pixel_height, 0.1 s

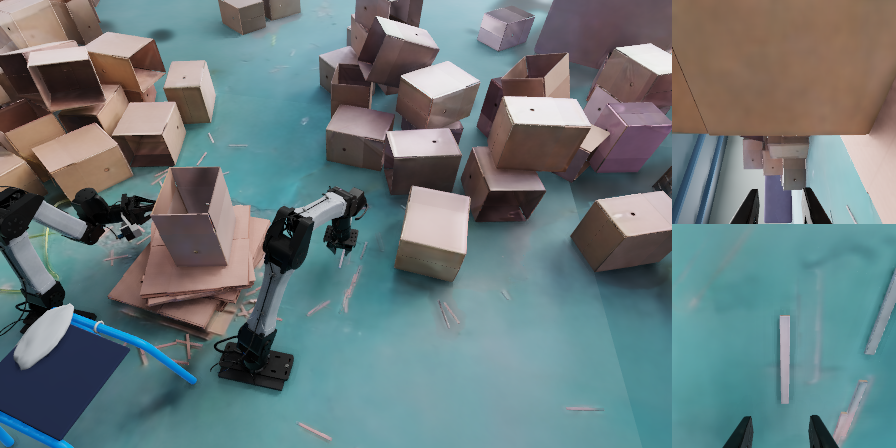R 21 1027 763, 0 100 -1, 98 0 -21, 35. L -574 907 854, 97 0 25, 0 100 0, 28. Camera 1079, 0 76 65, 100 -1 0

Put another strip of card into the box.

R341253051500500501501 L157207172500500500501
